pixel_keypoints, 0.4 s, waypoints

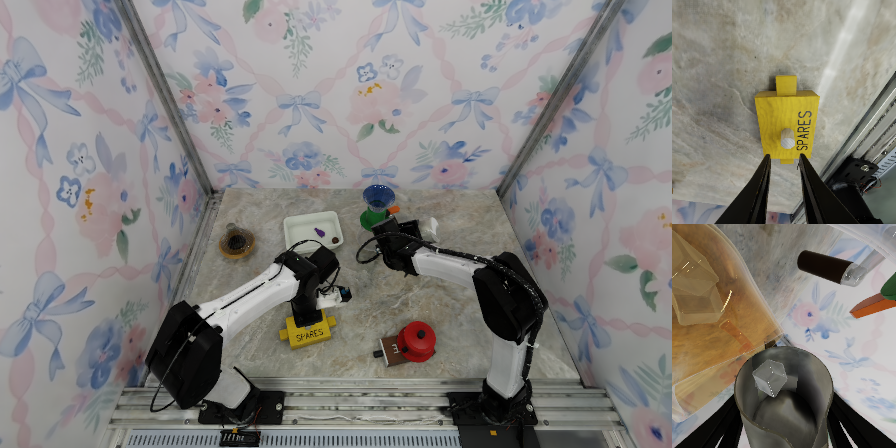R 257 29 939, 58 -33 75, -37 -92 -12, 73. L -74 245 808, 1 62 79, 27 76 -60, 29. Camera 879, 1 -63 -78

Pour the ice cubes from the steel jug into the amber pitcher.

R560542519588529491578507510 L468609500474653497470623503
